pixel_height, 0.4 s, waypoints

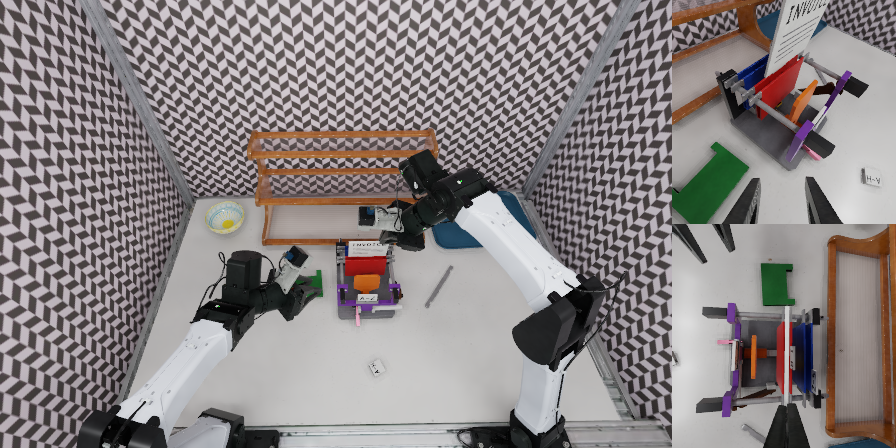R 94 629 469, -49 85 17, -1 -21 98, 2. L -72 703 394, 72 50 48, 61 -13 -78, 33. Camera 875, -2 77 64, 100 2 0

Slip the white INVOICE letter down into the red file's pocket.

R383241234498500500498 L312287172500500500501
